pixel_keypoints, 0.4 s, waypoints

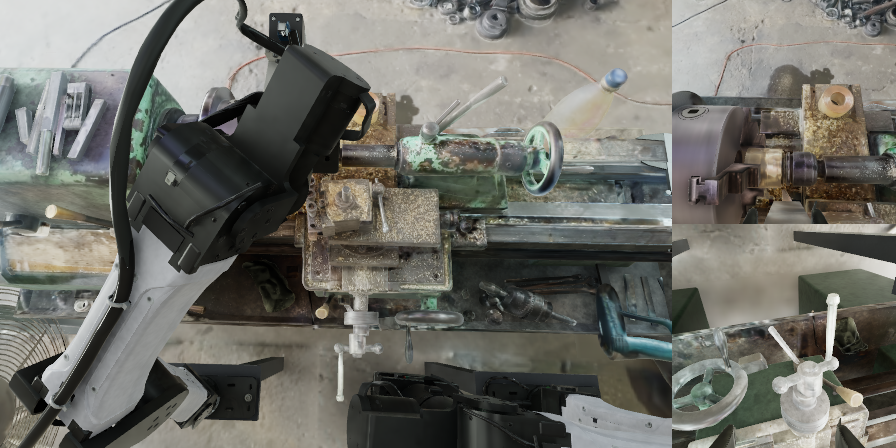R 80 231 553, -20 17 97, -97 -15 -17, 49. L -46 -125 476, 2 -50 87, 100 2 -1, 24. Camera 1722, -2 -28 -96

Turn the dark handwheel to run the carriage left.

R587813515585762513534760521 L448397501470345501454345501
